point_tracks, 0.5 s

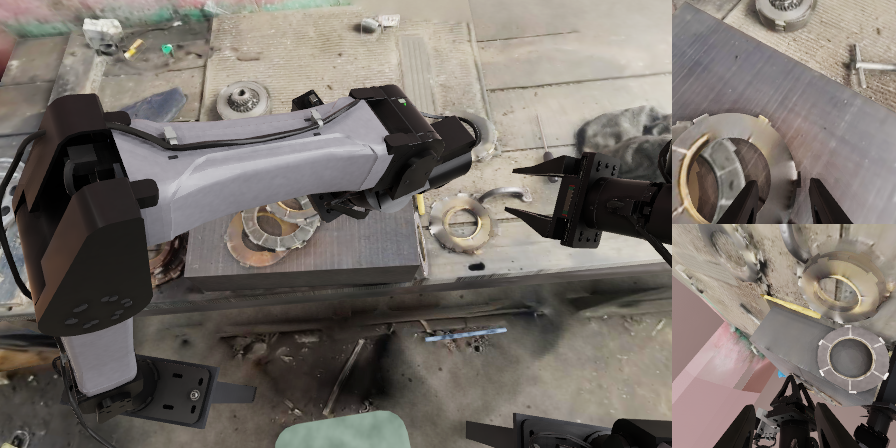R 234 -41 495, -56 -21 80, -15 98 15, 46. L -16 -65 563, -36 -13 92, 81 -53 24, 38. Camera 597, -5 -41 -91
0: (631.5, 208.9, 0.398)
1: (526.9, 165.9, 0.490)
2: (515.3, 217.3, 0.499)
10: (359.8, 181.4, 0.452)
11: (341.3, 168.9, 0.570)
12: (308.4, 189.1, 0.556)

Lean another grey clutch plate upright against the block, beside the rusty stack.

0: (631.5, 208.9, 0.398)
1: (526.9, 165.9, 0.490)
2: (515.3, 217.4, 0.500)
10: (358.2, 180.6, 0.459)
11: (339.9, 168.7, 0.577)
12: (307.6, 188.5, 0.563)
